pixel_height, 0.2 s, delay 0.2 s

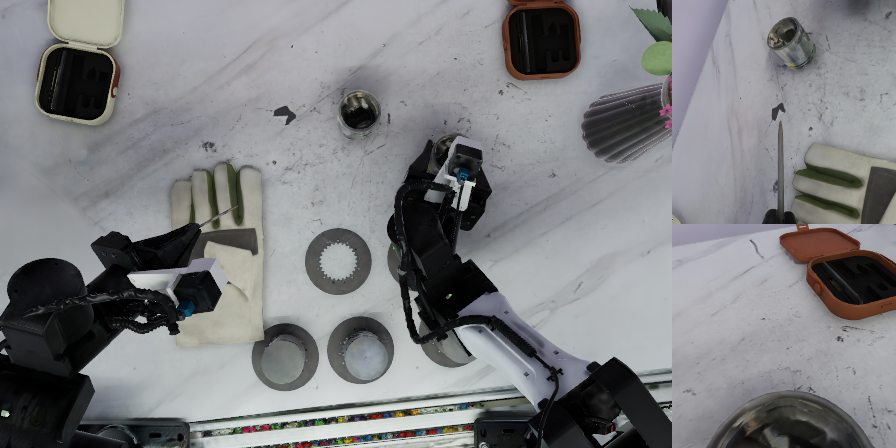R 174 804 132, 26 40 88, 96 -1 -28, 59. L -153 672 20, 56 55 62, 34 53 -78, 2. Camera 865, 2 100 5, 100 -2 0

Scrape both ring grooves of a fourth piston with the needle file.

R448157047500500501460 L189234193500500500498
